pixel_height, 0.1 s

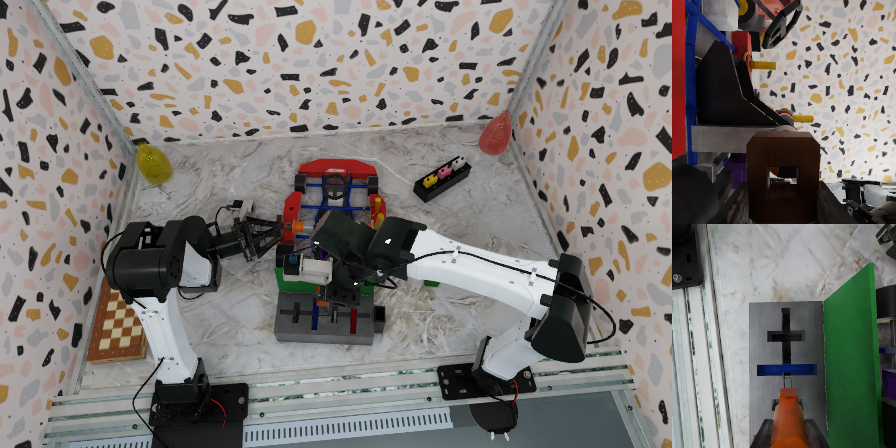R -36 732 310, -47 88 2, 5 1 100, 19. L -150 801 494, 95 0 30, -1 -100 4, 36. Camera 910, -1 84 54, 100 2 0

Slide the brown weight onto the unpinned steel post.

R324294174500500500487 L279232110499501500489
